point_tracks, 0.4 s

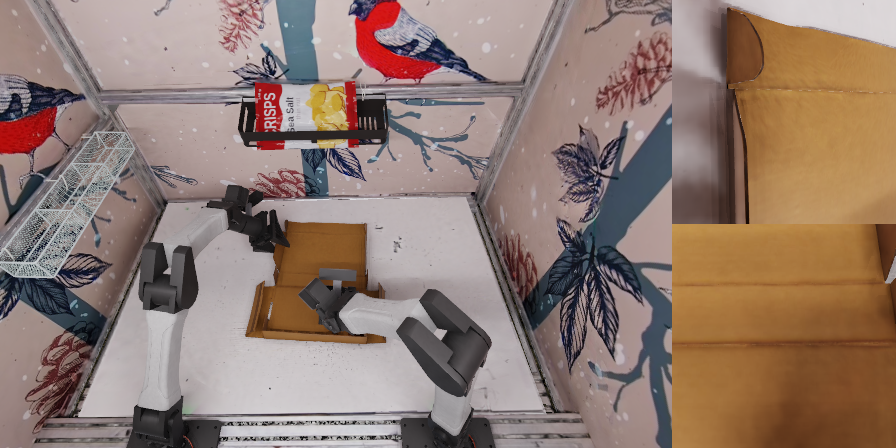R 5 254 930, 5 2 100, 100 4 -5, 41. L -170 74 1039, 65 27 71, 75 -39 -54, 54. Camera 887, -2 -65 -76
0: (335.3, 329.1, 0.810)
1: (326.6, 315.9, 0.931)
2: (348.8, 317.1, 0.928)
10: (248.0, 238.8, 0.954)
11: (288.7, 243.9, 1.019)
12: (273.0, 252.4, 1.059)

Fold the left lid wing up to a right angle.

0: (337.3, 331.1, 0.811)
1: (328.7, 319.3, 0.932)
2: (351.1, 320.2, 0.928)
10: (249.4, 238.1, 0.946)
11: (290.1, 243.1, 1.013)
12: (273.9, 251.8, 1.052)
